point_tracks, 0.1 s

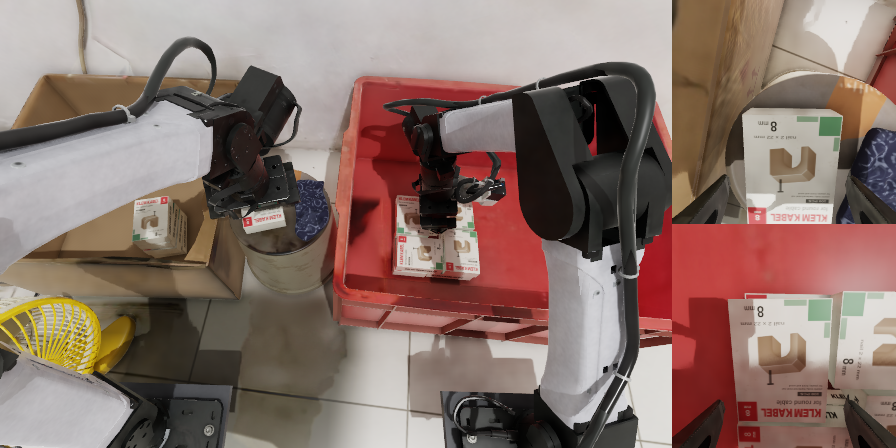R 208 -28 739, 25 42 87, -8 91 -41, 84. L -124 -37 578, -5 19 98, 97 -21 9, 83. Camera 730, 0 -43 -90
0: (437.6, 179.1, 0.635)
1: (437.3, 188.1, 0.761)
2: (439.0, 233.5, 0.718)
10: (242.9, 176.3, 0.460)
11: (290.0, 193.8, 0.582)
12: (226.0, 207.3, 0.573)

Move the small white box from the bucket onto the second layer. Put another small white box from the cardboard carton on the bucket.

0: (445.9, 156.1, 0.582)
1: (443.2, 164.6, 0.708)
2: (444.7, 214.0, 0.673)
10: (224.3, 144.2, 0.402)
11: (283.7, 167.0, 0.524)
12: (212.4, 182.0, 0.518)
